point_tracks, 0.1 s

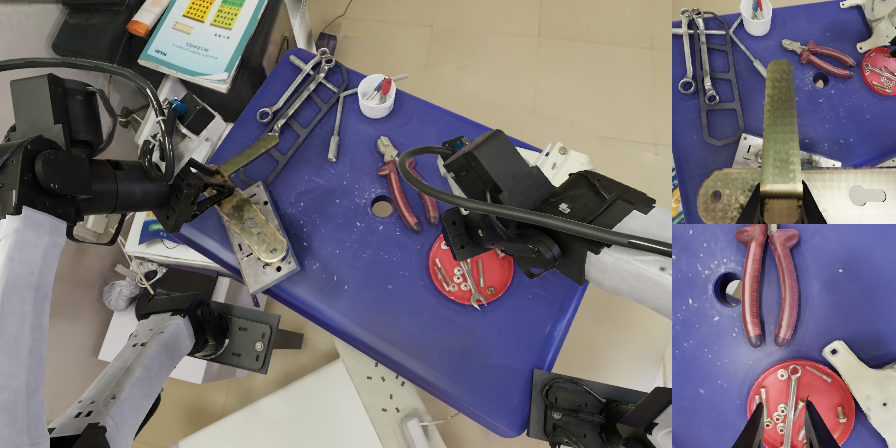R 178 3 585, -8 1 100, 93 -35 8, 26. L -154 -52 532, 61 -9 79, 64 64 -42, 22. Camera 664, -10 -30 -95
0: (498.6, 225.3, 0.465)
1: (444.2, 231.5, 0.583)
2: (472.9, 220.3, 0.587)
10: (127.6, 186.6, 0.437)
11: (228.1, 194.9, 0.523)
12: (211.6, 175.6, 0.541)

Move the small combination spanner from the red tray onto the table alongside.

0: (501.0, 247.8, 0.471)
1: (452.3, 250.9, 0.591)
2: (482.1, 241.4, 0.592)
10: (116.6, 180.2, 0.465)
11: (218.2, 181.8, 0.537)
12: (213.1, 171.0, 0.545)
